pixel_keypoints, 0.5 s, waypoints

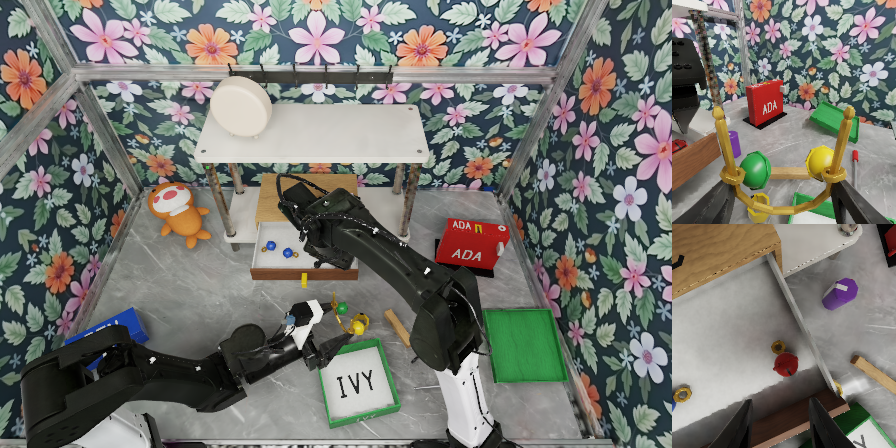R 3 66 856, 14 27 95, 90 36 -23, 41. L 5 189 750, 88 -36 32, 48 67 -56, 68. Camera 883, 1 -64 -76

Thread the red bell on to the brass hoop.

R495527508492538508520554503 L446688500513670505493622497
